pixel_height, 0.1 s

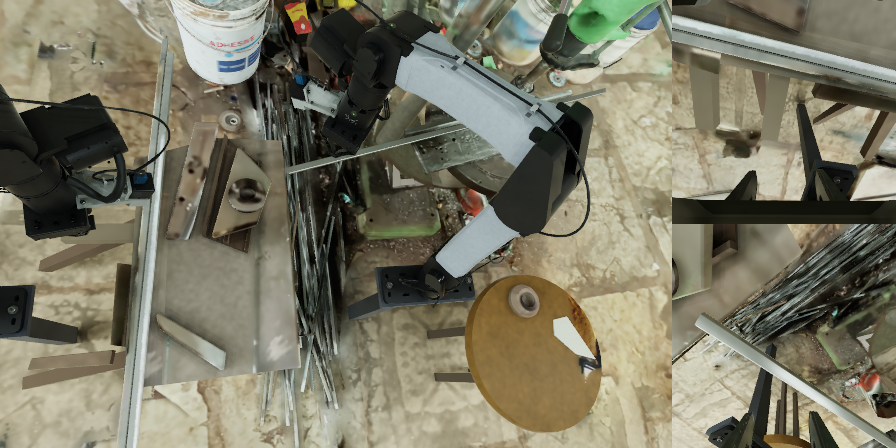R 165 610 374, -1 100 -1, 47 2 88, 41. L -225 616 200, 0 100 1, 30 1 -95, 45. Camera 747, 24 91 33, 97 -25 0

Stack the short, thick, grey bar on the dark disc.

R347142141498477504499 L094240117499513502505
